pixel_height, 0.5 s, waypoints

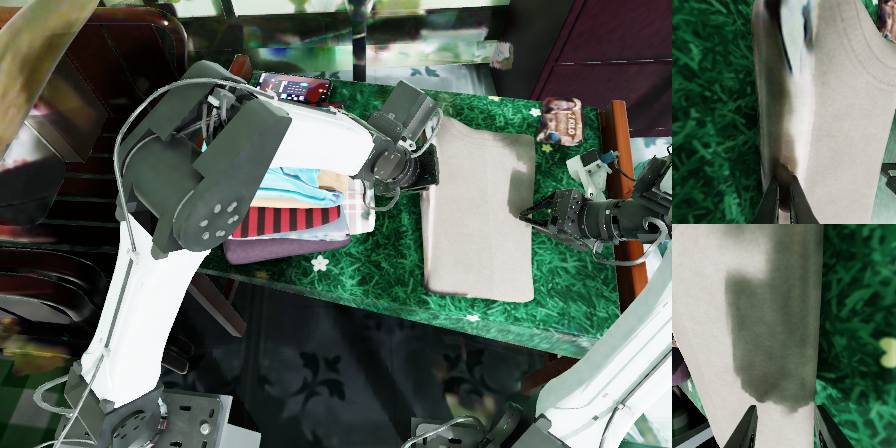R 296 641 353, -54 73 41, 76 63 -12, 43. L 119 619 428, 49 81 32, 87 -47 -15, 9. Camera 686, -5 87 49, 100 5 0

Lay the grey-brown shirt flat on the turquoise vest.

R535222044500500500465 L423180067499500500491
